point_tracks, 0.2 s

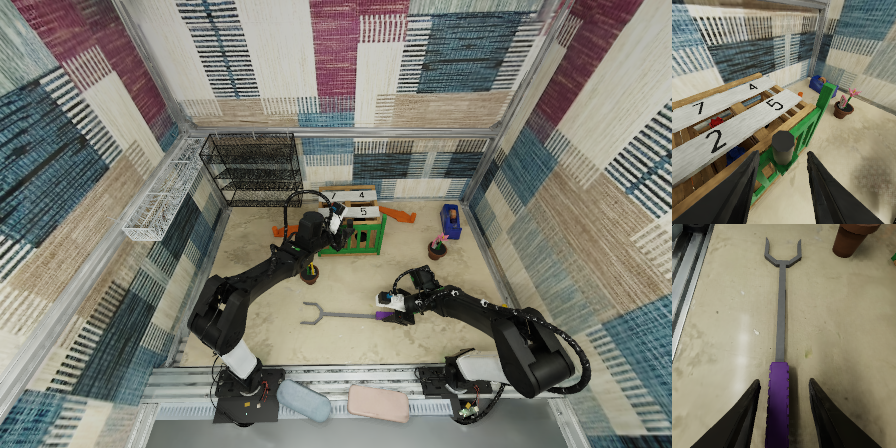R 167 297 863, -68 42 59, 5 -79 62, 50. L 34 10 869, 66 -30 69, 72 52 -46, 49. Camera 897, -2 -64 -77
0: (416.2, 303.5, 0.792)
1: (386.1, 322.6, 0.841)
2: (384.6, 301.8, 0.885)
10: (321.2, 239.2, 0.787)
11: (353.5, 232.5, 0.853)
12: (338.5, 221.9, 0.885)

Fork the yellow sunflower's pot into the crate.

0: (413.8, 306.0, 0.800)
1: (384.0, 324.4, 0.851)
2: (383.1, 304.0, 0.894)
10: (323.3, 237.9, 0.792)
11: (355.4, 231.2, 0.858)
12: (340.2, 220.6, 0.890)
